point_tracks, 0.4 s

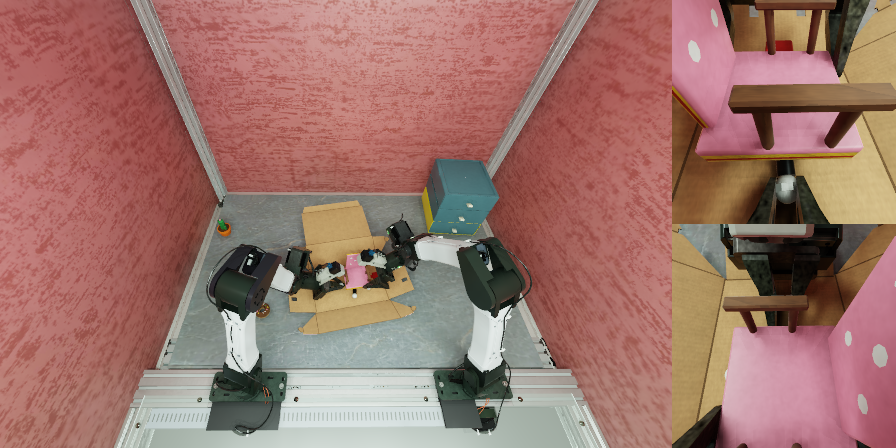R 96 174 916, -77 49 40, -16 -76 62, 78. L 10 210 932, 85 23 47, 14 76 -63, 16. Camera 869, 2 -64 -77
0: (394.7, 259.9, 0.868)
1: (367.7, 288.6, 0.886)
2: (361.0, 263.1, 0.947)
10: (307.5, 280.5, 0.876)
11: (339.7, 289.9, 0.920)
12: (338.1, 280.4, 0.943)

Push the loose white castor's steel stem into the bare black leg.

0: (394.7, 259.9, 0.868)
1: (367.5, 287.9, 0.887)
2: (361.2, 263.7, 0.945)
10: (308.3, 280.0, 0.876)
11: (340.8, 291.3, 0.916)
12: (338.6, 278.3, 0.948)
